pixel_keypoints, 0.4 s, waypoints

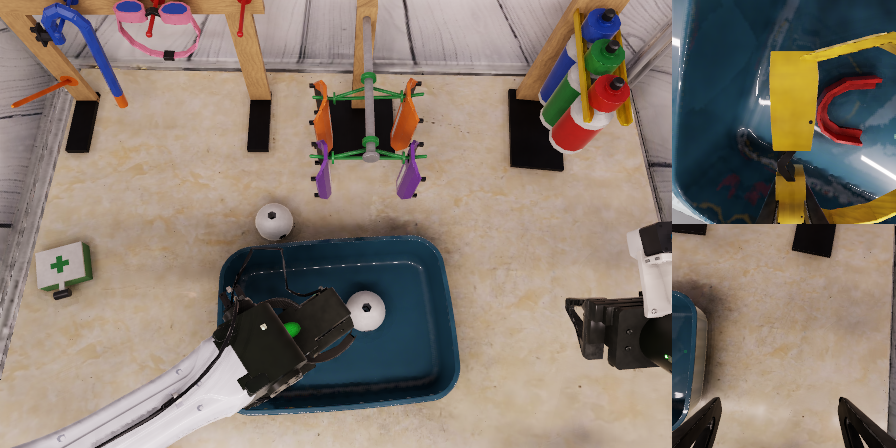R 327 96 536, -5 -20 98, 100 -7 3, 87. L -93 211 649, -10 38 92, 85 -45 28, 16. Camera 754, 0 -34 -94

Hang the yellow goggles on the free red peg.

R852691500727624500818615500 L441678459448668471434674481
